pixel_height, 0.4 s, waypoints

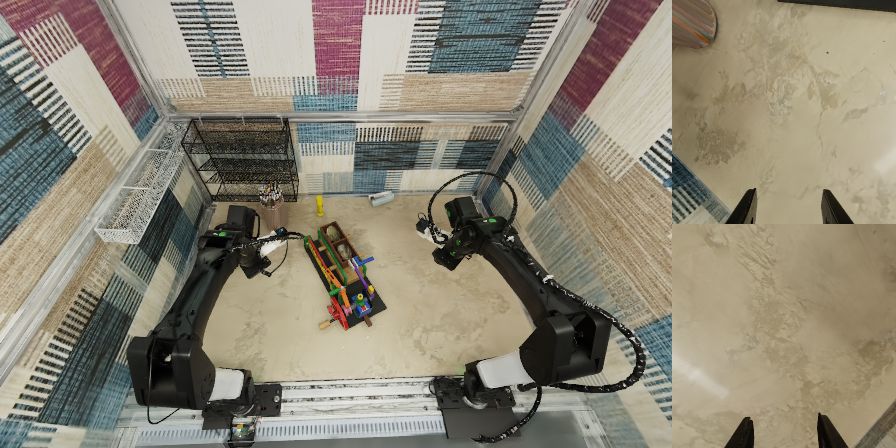R 308 707 446, -2 94 34, 69 -23 69, 39. L -226 701 427, 2 92 39, 59 30 -75, 40. Camera 889, 0 78 63, 100 0 0

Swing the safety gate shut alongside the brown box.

R447256185506503504501 L259261187500500500501
